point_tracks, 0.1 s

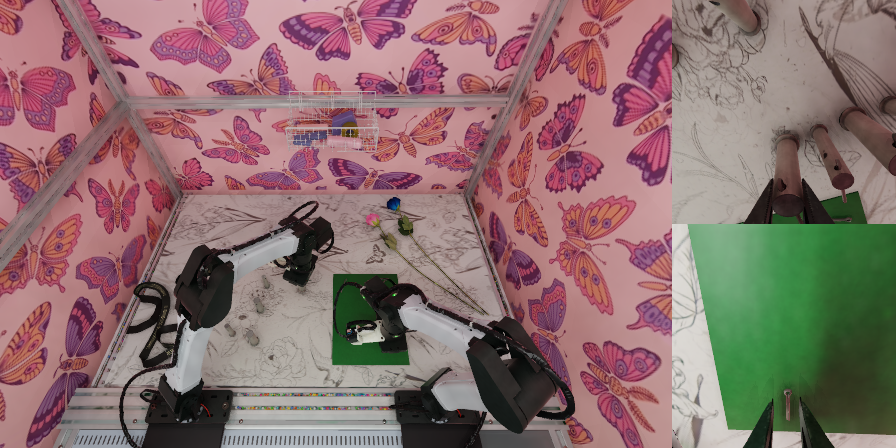R 141 323 836, 1 63 78, -7 -77 63, 18. L -106 170 917, -9 59 80, 38 -72 58, 19. Camera 882, -1 -63 -78
0: (393.1, 325.4, 0.742)
1: (388.6, 348.9, 0.824)
2: (386.2, 334.7, 0.848)
10: (300.6, 260.5, 0.822)
11: (303.6, 275.0, 0.929)
12: (297.8, 285.9, 0.906)

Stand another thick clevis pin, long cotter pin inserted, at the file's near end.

0: (392.6, 325.7, 0.750)
1: (387.8, 349.2, 0.831)
2: (385.3, 335.3, 0.855)
10: (300.9, 262.2, 0.826)
11: (302.0, 279.3, 0.927)
12: (299.1, 284.8, 0.916)
